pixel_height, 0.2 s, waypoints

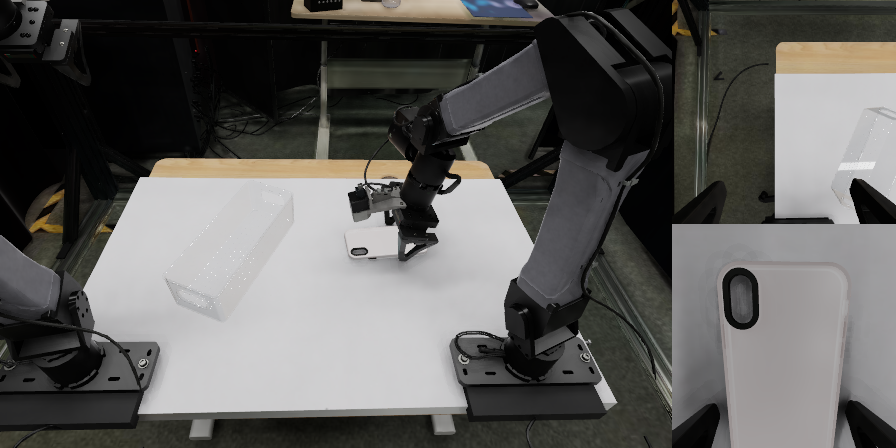R 128 539 515, -22 98 -4, -15 1 99, 92. L -381 250 525, 1 90 43, 100 -3 3, 92. Camera 556, 2 70 71, 100 -3 0

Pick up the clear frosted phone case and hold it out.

R396237017
